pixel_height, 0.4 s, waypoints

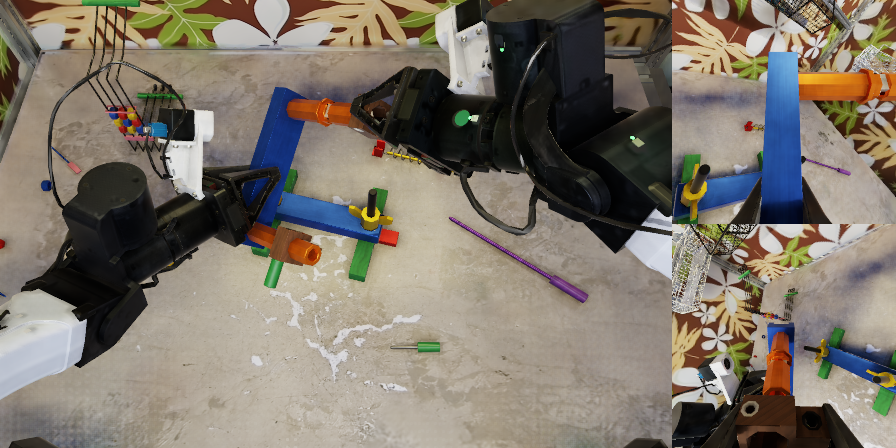R 39 412 339, -67 52 54, 67 73 13, 52. L -88 516 343, 70 21 68, 67 -53 -53, 22. Camera 720, -1 88 48, 100 1 0

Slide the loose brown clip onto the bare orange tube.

R375118301501500498460 L265176204500500500478
